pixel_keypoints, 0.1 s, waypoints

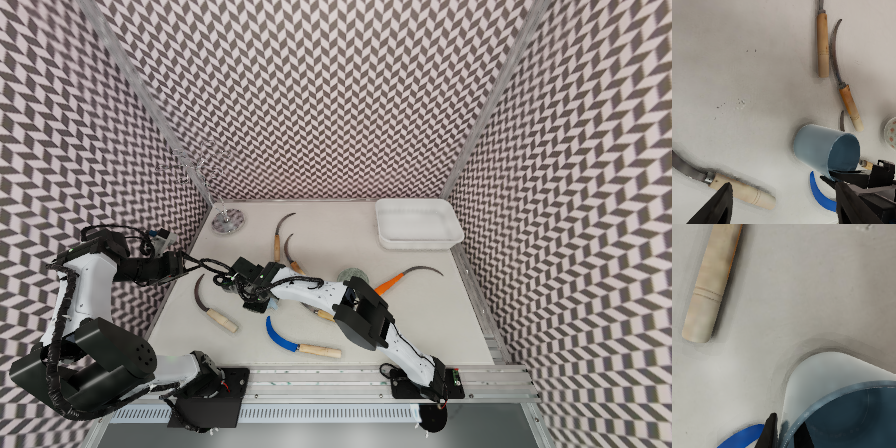R -267 253 724, -44 51 74, 17 -76 63, 9. L -437 132 660, 42 16 90, 86 -40 -33, 62. Camera 798, -1 -63 -78

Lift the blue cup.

R425594474417613483420605475 L309567496366557494347572499
